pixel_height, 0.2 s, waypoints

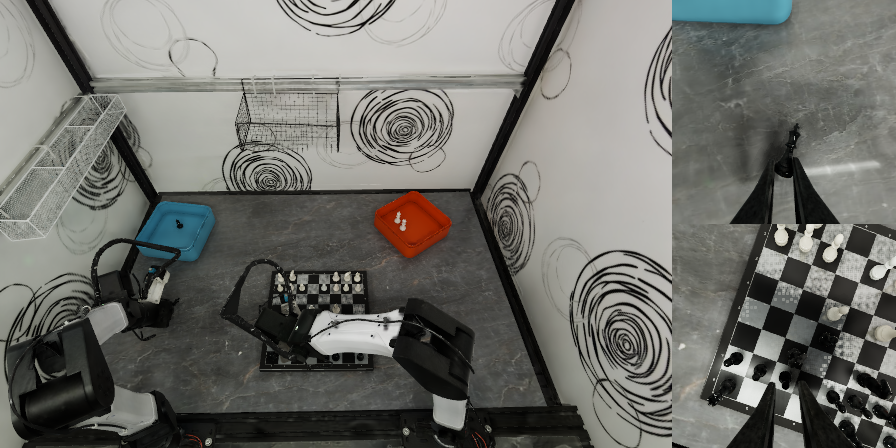R -91 841 328, -14 91 39, 94 -1 35, 23. L -453 864 417, 4 86 50, 100 0 -9, 19. Camera 896, 0 77 64, 100 0 0

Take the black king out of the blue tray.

R298341045500500501501 L168312021499500500496
